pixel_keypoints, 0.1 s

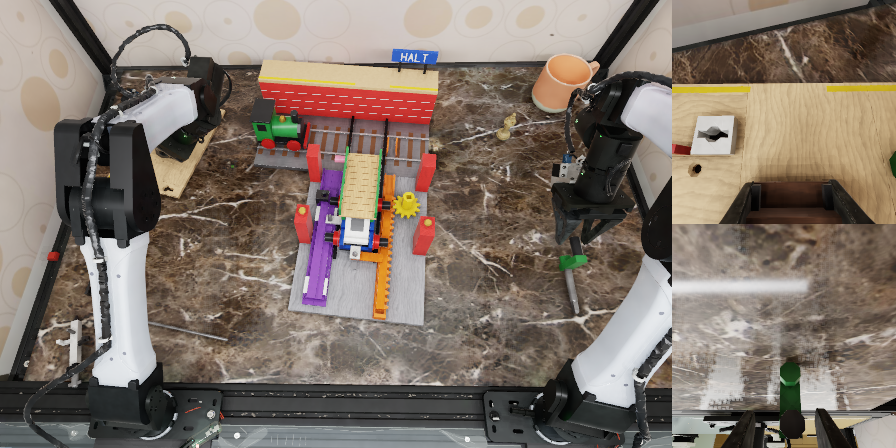R 409 20 689, 1 81 59, 100 0 -3, 41. L -356 -171 847, -66 14 74, 28 -87 41, 48. Camera 702, -3 -43 -90

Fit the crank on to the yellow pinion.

R762438510719527513751527512 L355352500336373490330387510
